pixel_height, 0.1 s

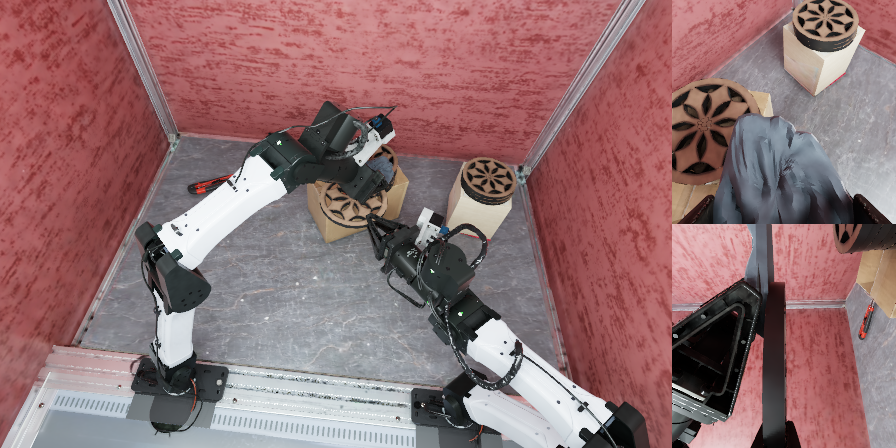R 87 601 417, -58 1 81, 0 100 -2, 9. L 87 581 521, 62 64 44, 58 1 -82, 74. Camera 904, 2 83 56, 100 -3 0

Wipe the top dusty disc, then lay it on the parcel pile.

R373220306502501500491 L350192306495500506459
